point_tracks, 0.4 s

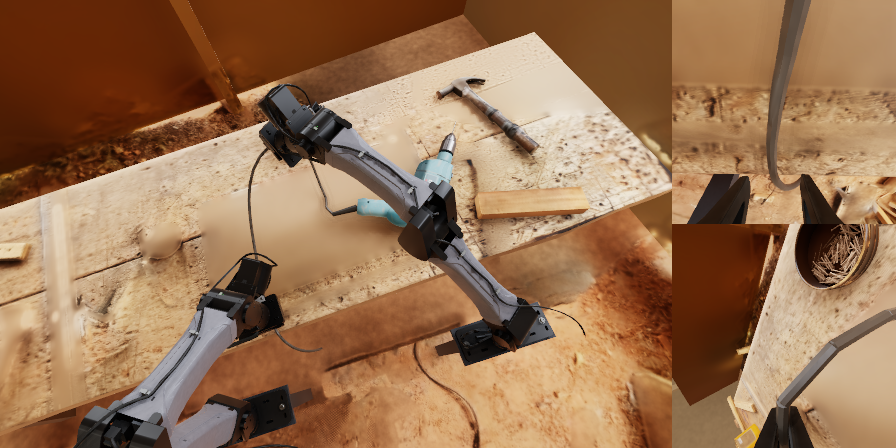R -148 -188 806, -50 -13 86, 59 67 45, 7. L -156 227 811, 11 35 93, 92 -39 3, 38. Camera 855, -10 -39 -92
0: (292.7, 139.6, 0.703)
1: (268.9, 139.0, 0.800)
2: (276.7, 148.0, 0.813)
10: (252.3, 315.1, 0.699)
11: (281.1, 315.3, 0.812)
12: (258.1, 325.3, 0.810)

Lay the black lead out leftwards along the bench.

0: (292.8, 140.6, 0.706)
1: (270.5, 141.6, 0.805)
2: (276.3, 148.1, 0.814)
10: (249.7, 317.3, 0.715)
11: (278.1, 315.7, 0.828)
12: (256.0, 325.3, 0.827)
